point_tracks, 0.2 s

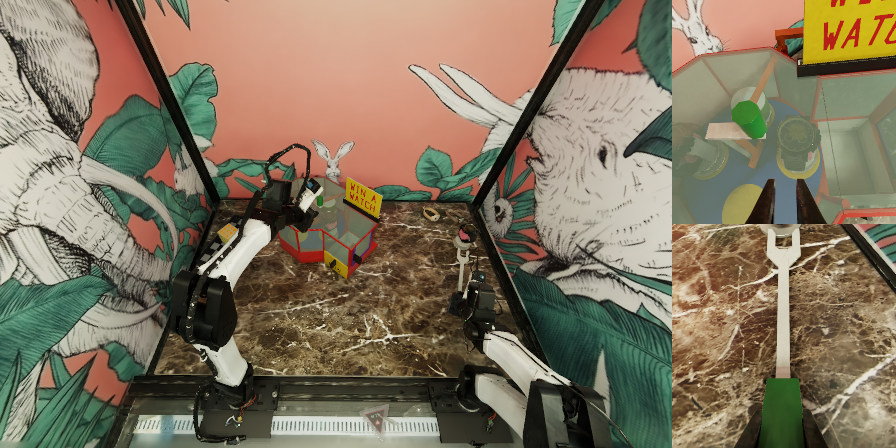R 410 240 883, 25 -11 96, 94 28 -21, 24. L -72 -35 868, 51 -9 86, 73 58 -37, 14. Camera 874, 1 -65 -76
0: (470.8, 313.8, 0.768)
1: (455.6, 295.7, 0.888)
2: (469.6, 300.3, 0.878)
10: (288.5, 215.4, 0.765)
11: (317.0, 216.0, 0.861)
12: (309.6, 210.1, 0.874)

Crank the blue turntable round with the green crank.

0: (470.8, 313.8, 0.768)
1: (459.3, 297.0, 0.885)
2: (465.7, 299.1, 0.881)
10: (285.4, 212.4, 0.760)
11: (316.0, 209.8, 0.851)
12: (308.5, 204.4, 0.864)
